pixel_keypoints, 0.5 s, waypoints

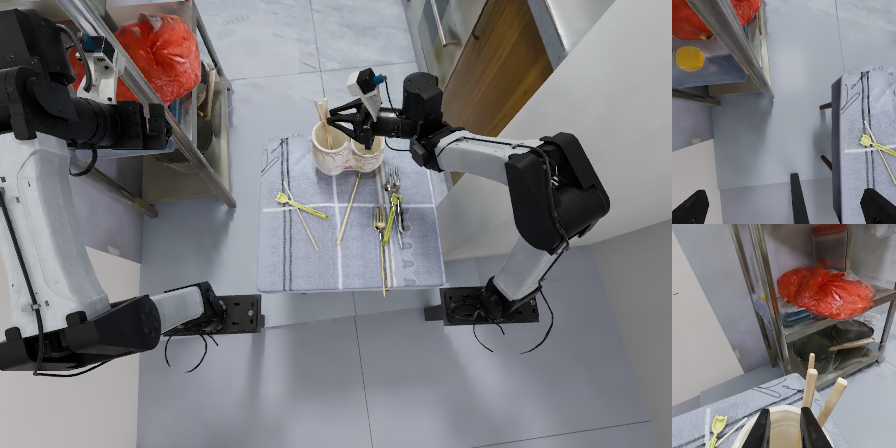R -4 -223 721, -96 -16 24, 26 -86 44, 21. L -325 -153 563, -3 -17 98, 100 -1 3, 95. Camera 804, 1 -30 -96

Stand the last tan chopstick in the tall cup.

R570339416514386464511353452 L254348500
